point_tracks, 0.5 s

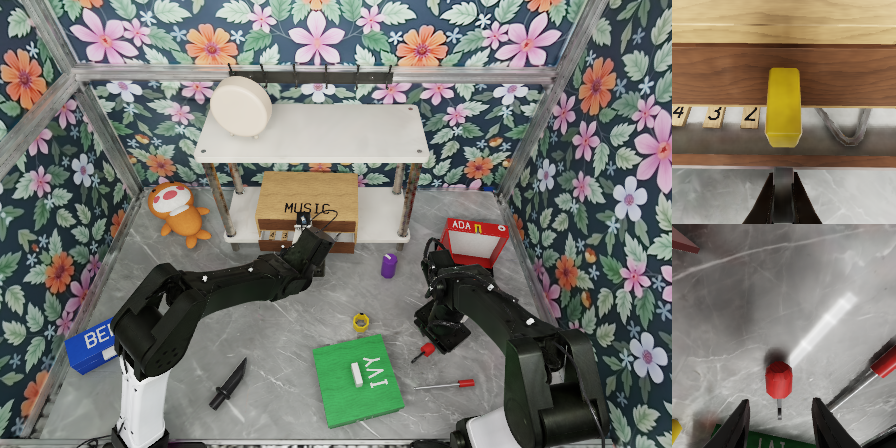R 219 260 863, -1 65 76, 59 62 -52, 45. L -74 72 968, 1 -19 98, 100 3 -1, 12. Camera 883, 1 -64 -76
0: (446.0, 315.4, 0.772)
1: (423.7, 329.4, 0.880)
2: (444.8, 352.0, 0.846)
10: (301.4, 267.2, 0.851)
11: (312.7, 253.1, 0.968)
12: (299.9, 252.7, 0.969)

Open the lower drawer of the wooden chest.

0: (446.1, 315.4, 0.772)
1: (423.5, 329.2, 0.880)
2: (445.0, 352.2, 0.846)
10: (297.2, 304.8, 0.792)
11: (308.1, 285.4, 0.910)
12: (296.6, 285.4, 0.910)
